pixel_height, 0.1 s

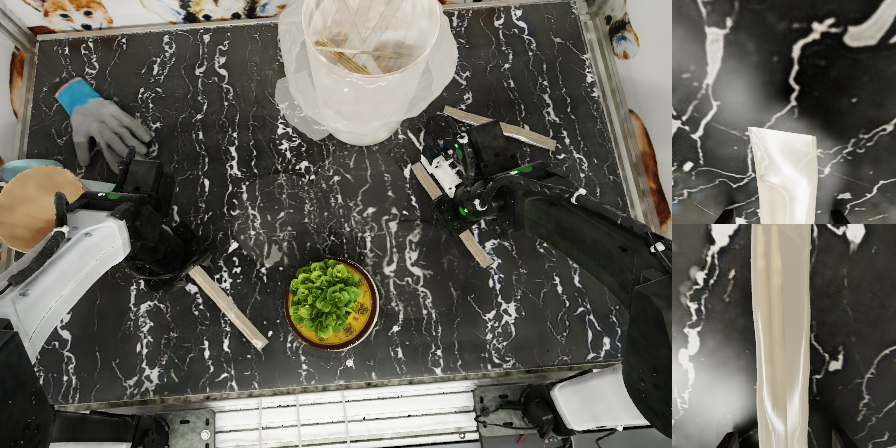R 194 732 212, -13 97 19, 83 0 55, 44. L -250 730 102, 11 99 -13, 72 1 70, 46. Camera 746, -1 97 24, 100 1 0

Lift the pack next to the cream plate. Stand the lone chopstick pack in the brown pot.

R447211004499500500456 L195274006499501499499
